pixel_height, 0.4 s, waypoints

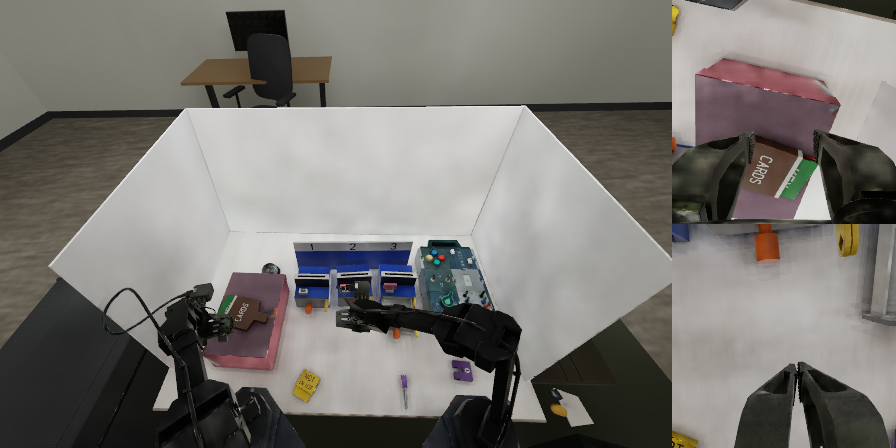R 52 905 403, 1 97 24, 100 0 -6, 0. L -361 783 314, -1 100 9, -99 1 -15, 50. Camera 1010, -2 72 69, 100 3 0

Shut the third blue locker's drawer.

R394337103483501501500 L215341227500500500499
